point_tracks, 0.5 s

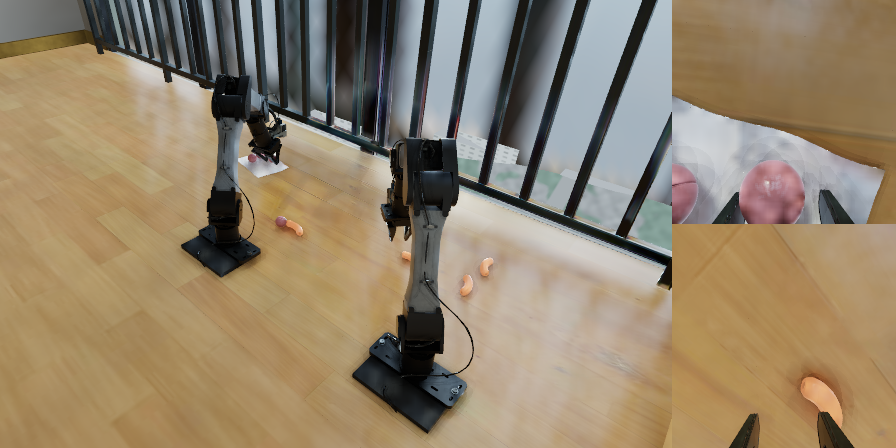R 167 34 1200, -3 79 62, 99 -6 13, 38. L -235 -233 1639, 20 61 76, 84 30 -46, 46. Camera 788, 1 -81 -58
0: (404.2, 199.8, 1.126)
1: (388.1, 237.3, 1.196)
2: (409.2, 235.9, 1.204)
10: (260.8, 134.7, 1.547)
11: (278.6, 162.1, 1.623)
12: (264.7, 157.8, 1.654)

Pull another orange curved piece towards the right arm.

0: (370.9, 188.6, 1.140)
1: (354.8, 224.7, 1.214)
2: (374.8, 221.5, 1.230)
10: (262.6, 116.4, 1.493)
11: (281.2, 144.5, 1.574)
12: (266.7, 140.0, 1.603)
